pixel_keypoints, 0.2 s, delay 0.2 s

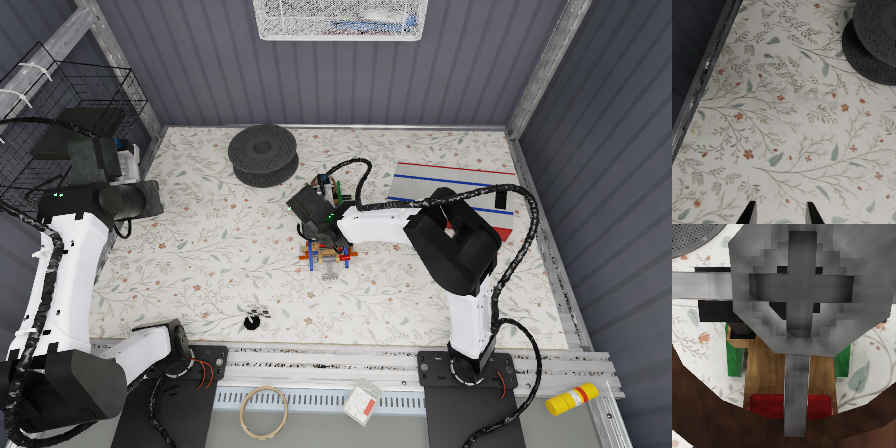R -28 -14 929, -5 -16 99, 100 -7 4, 68. L -387 -49 756, -11 -9 99, 98 -16 9, 28. Camera 818, -1 -56 -83

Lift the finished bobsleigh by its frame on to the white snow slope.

R490503499480492500498490498 L287467500328462501300467500
